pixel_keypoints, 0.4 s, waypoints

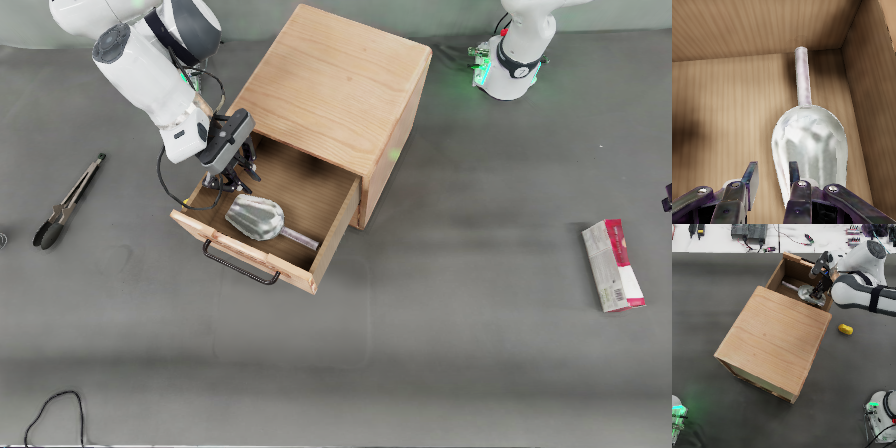R -179 -86 839, 40 49 77, -48 83 -28, 30. Camera 1043, -3 -34 -94

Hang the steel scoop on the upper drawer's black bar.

R406422587441459576431481579
